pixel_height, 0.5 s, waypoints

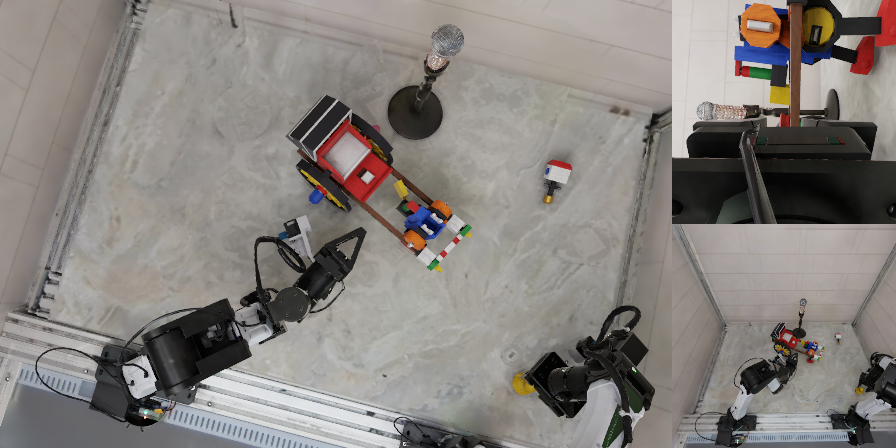R 383 1093 -167, -21 96 -18, -65 0 76, 45. L 44 1019 114, 68 -1 74, 0 100 1, 29. Camera 1139, 0 99 13, 100 0 0

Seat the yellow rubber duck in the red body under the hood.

R533385036500502500501 L359235120500500500501
